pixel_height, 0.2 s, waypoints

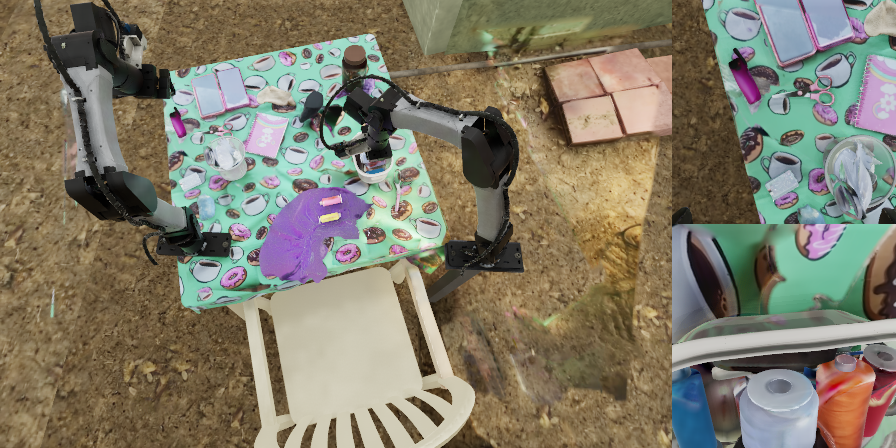R 105 924 570, -2 99 12, -21 -12 97, 27. L -427 696 601, 2 89 45, 100 -2 -2, 93. Camera 997, 0 93 36, 100 0 0

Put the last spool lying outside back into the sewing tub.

R375154071501499500512 L152091301
